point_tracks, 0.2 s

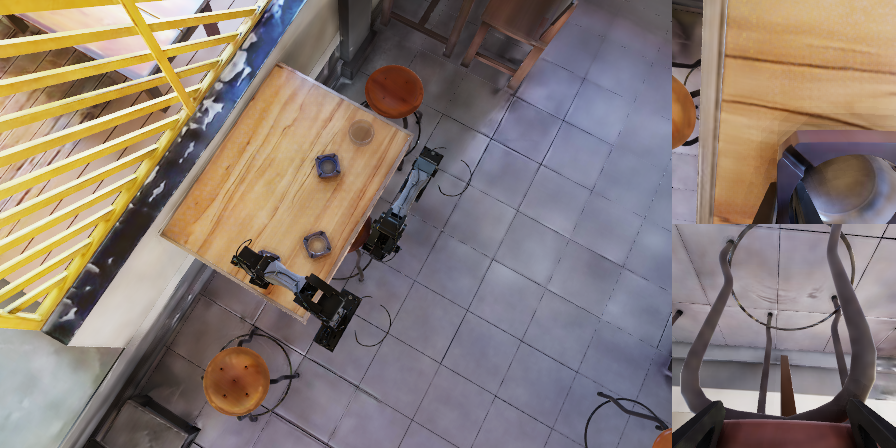R 139 57 2142, -37 2 93, -43 88 -19, 91. L -259 175 1773, -21 17 96, 36 -90 24, 12. Camera 1789, 0 -24 -97
0: (381.7, 237.5, 2.030)
1: (374.4, 225.8, 2.153)
2: (363.4, 249.2, 2.131)
10: (264.7, 271.2, 1.657)
11: (264.0, 269.7, 1.777)
12: (260.4, 278.2, 1.769)

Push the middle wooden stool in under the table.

10: (265.2, 270.3, 1.661)
11: (263.1, 269.5, 1.778)
12: (260.8, 274.8, 1.774)
